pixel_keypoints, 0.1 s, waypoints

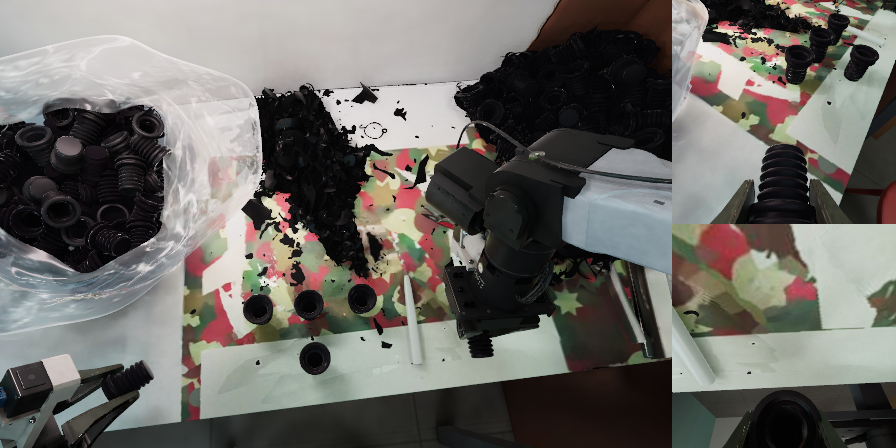R 175 130 479, 1 70 71, 100 -6 5, 35. L -240 181 431, 68 -28 68, 64 67 -37, 35. Camera 541, 4 -40 -92

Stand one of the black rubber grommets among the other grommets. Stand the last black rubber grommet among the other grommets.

R678564467626653480658649480 L139847484284758503268712482
